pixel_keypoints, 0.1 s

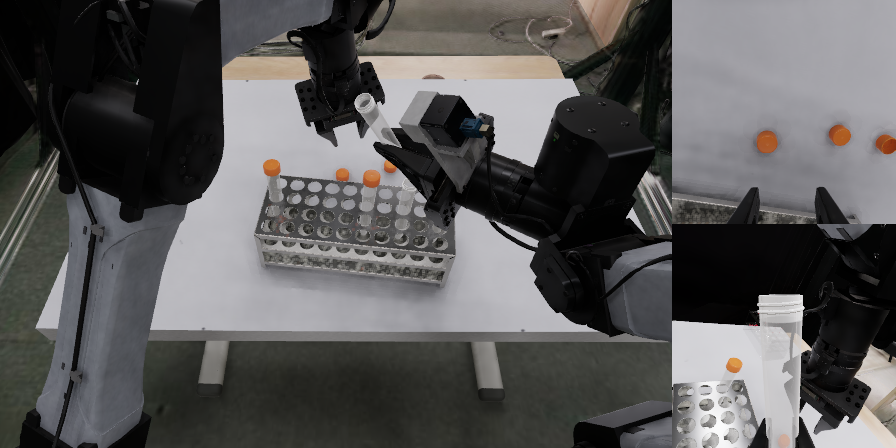R 54 -82 484, -81 -42 42, 51 -85 12, 14. L 16 -127 664, 14 45 88, 96 -29 0, 36. Camera 549, 0 -59 -81

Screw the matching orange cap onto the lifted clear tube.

R663448500547397501560365499 L502295537524386529485403515
